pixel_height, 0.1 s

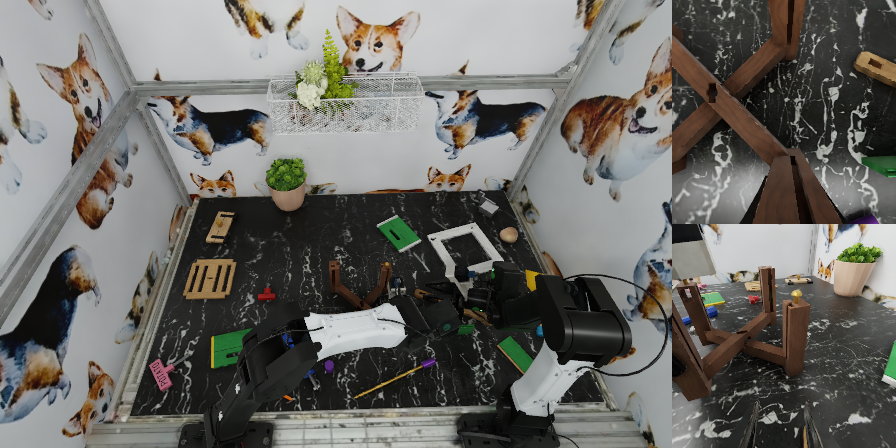R 230 802 446, -93 18 31, 31 1 95, 34. L 129 809 358, -2 86 50, 100 0 4, 26. Camera 891, -1 76 64, 100 1 0

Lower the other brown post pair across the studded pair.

R429291088500500500501 L393326078500501500474
